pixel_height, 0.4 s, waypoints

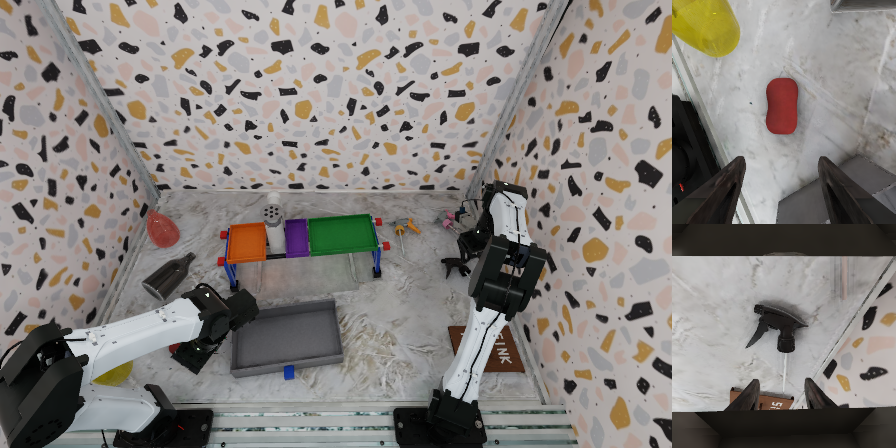R 400 778 532, 1 100 -4, 95 1 31, 50. L -316 796 282, -45 88 14, 42 7 91, 70. Camera 873, 1 77 64, 100 -1 0

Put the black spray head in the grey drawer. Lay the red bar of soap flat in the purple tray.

R472256090502499500501 L196347081500500503499
